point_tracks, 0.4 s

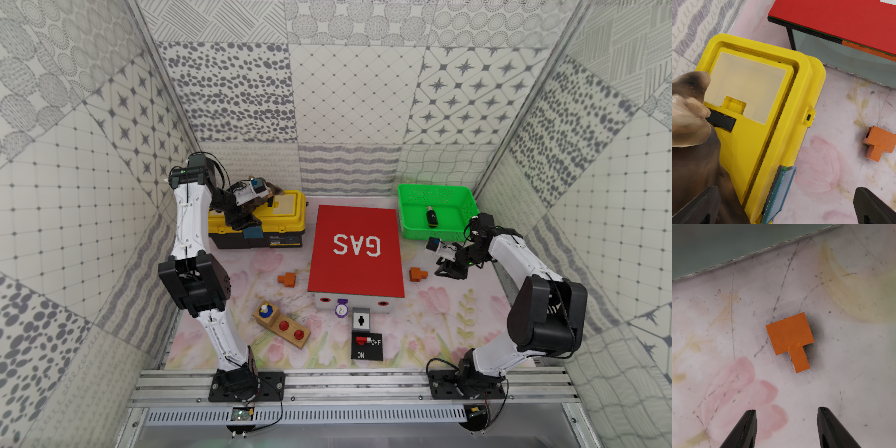R 341 144 890, -41 42 81, 39 -72 57, 40. L -255 -38 835, 47 22 86, 38 82 -42, 84. Camera 886, 2 -63 -77
0: (469.5, 256.1, 0.793)
1: (438.3, 275.6, 0.873)
2: (441.3, 260.7, 0.907)
10: (220.9, 200.3, 0.733)
11: (257.8, 225.6, 0.813)
12: (249.2, 198.3, 0.857)

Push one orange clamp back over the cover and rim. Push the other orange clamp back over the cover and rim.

0: (464.1, 253.8, 0.831)
1: (436.0, 275.8, 0.903)
2: (435.4, 260.6, 0.939)
10: (228.9, 213.2, 0.746)
11: (260.7, 241.8, 0.822)
12: (256.4, 213.4, 0.871)
